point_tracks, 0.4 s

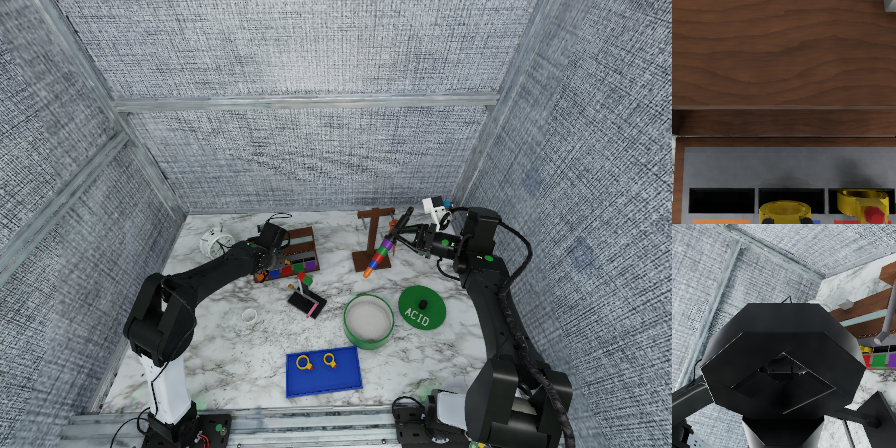R 151 24 675, -89 -23 40, 32 31 90, 20. L -220 125 918, -12 15 98, 97 -18 15, 12. Camera 846, -1 -66 -76
0: (447.8, 246.4, 0.628)
1: (395.9, 231.3, 0.657)
2: (397.8, 235.7, 0.693)
10: (266.1, 260.1, 0.800)
11: (275.4, 260.0, 0.921)
12: (265.7, 261.9, 0.916)

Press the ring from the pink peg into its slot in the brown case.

0: (447.8, 246.4, 0.628)
1: (396.4, 232.5, 0.666)
2: (397.4, 234.7, 0.684)
10: (267.3, 262.1, 0.811)
11: (275.2, 262.0, 0.930)
12: (269.3, 263.1, 0.928)
